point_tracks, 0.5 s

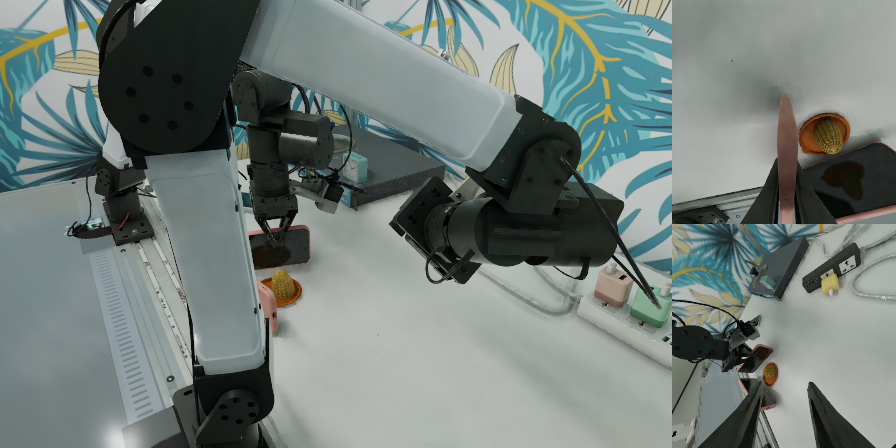R 102 8 526, -18 1 98, 72 68 12, 46. L -100 23 712, 2 87 48, 25 47 -85, 12. Camera 432, 0 -88 -48
0: (464.2, 230.7, 0.408)
1: (399.4, 212.2, 0.522)
2: (436.0, 248.3, 0.530)
10: (270.2, 170.9, 0.654)
11: (278.0, 242.4, 0.699)
12: (275.4, 233.1, 0.726)

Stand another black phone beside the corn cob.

0: (463.9, 231.0, 0.408)
1: (399.4, 212.7, 0.522)
2: (435.5, 248.2, 0.530)
10: (271.9, 178.3, 0.657)
11: (279.6, 252.9, 0.692)
12: (274.8, 235.3, 0.741)
